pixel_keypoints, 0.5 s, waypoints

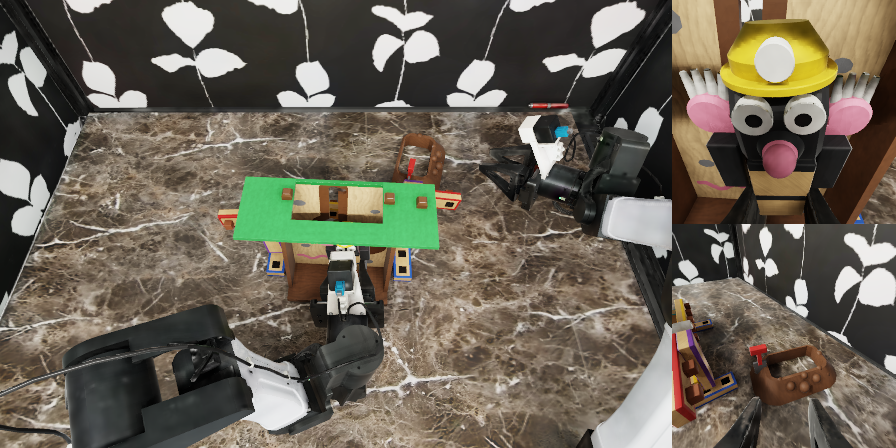R 268 -106 747, -79 -38 49, 59 -68 43, 35. L 22 64 669, 6 -80 60, 99 -2 -12, 31. Camera 712, -1 -53 -85

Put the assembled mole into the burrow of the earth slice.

R728442500647424499663392502 L514664495525552493512552489
